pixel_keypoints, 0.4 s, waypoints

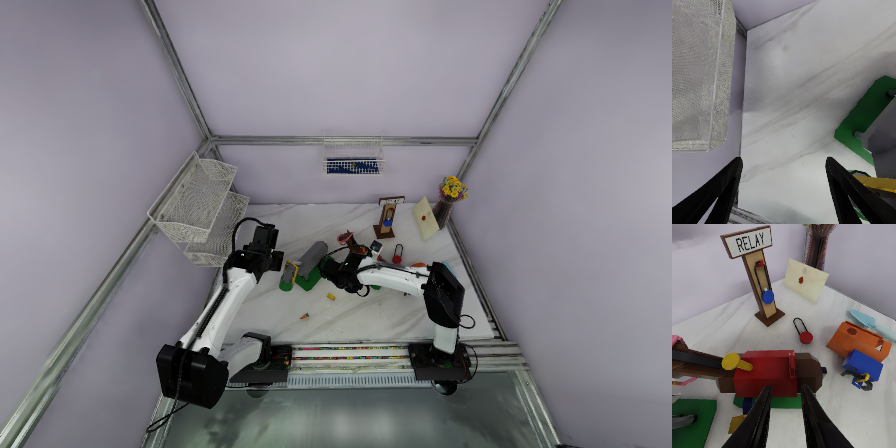R 135 141 826, 48 -21 85, 81 48 -33, 28. L -264 118 791, -30 6 95, 93 22 28, 85. Camera 892, 1 -63 -77

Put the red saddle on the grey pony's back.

R525575502530549502544561495 L427553500442552500412545500
